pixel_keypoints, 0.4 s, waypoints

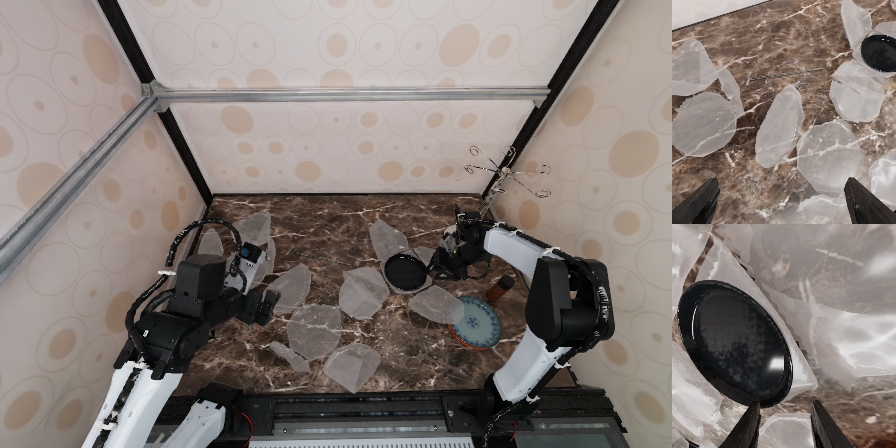R 298 155 835, -40 52 76, 88 45 16, 33. L -172 144 607, 29 -5 96, 91 32 -26, 93. Camera 795, 1 -64 -77

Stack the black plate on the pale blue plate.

R617557545582573540597586542 L389622503444609504406582501
